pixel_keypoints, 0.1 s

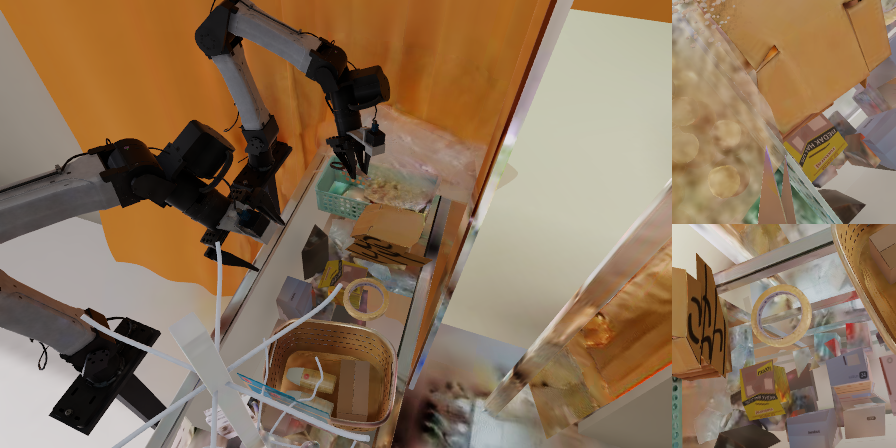R -121 33 728, 68 52 52, -46 85 -25, 88. L 52 -119 982, 21 94 28, -87 31 -39, 29. Camera 820, 0 -64 -77

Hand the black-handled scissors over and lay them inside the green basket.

R370472497443505494403584474 L509344508517422518524418506
